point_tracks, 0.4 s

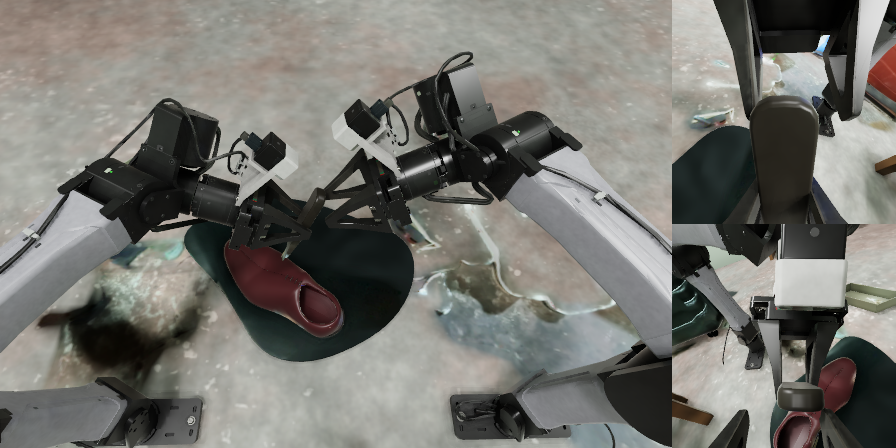R -3 -25 473, -92 34 21, -8 -68 73, 52. L -49 1 507, 91 27 31, 6 67 -74, 29. Camera 724, 2 -48 -88
0: (422.2, 171.4, 0.449)
1: (336.0, 223.5, 0.447)
2: (331.7, 188.3, 0.500)
10: (214.8, 200.1, 0.470)
11: (301.2, 236.8, 0.489)
12: (301.7, 213.5, 0.526)

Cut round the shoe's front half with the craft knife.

0: (408.8, 170.2, 0.453)
1: (322.9, 221.2, 0.454)
2: (321.0, 185.5, 0.506)
10: (216.3, 200.8, 0.471)
11: (302.6, 230.6, 0.500)
12: (302.8, 221.0, 0.515)
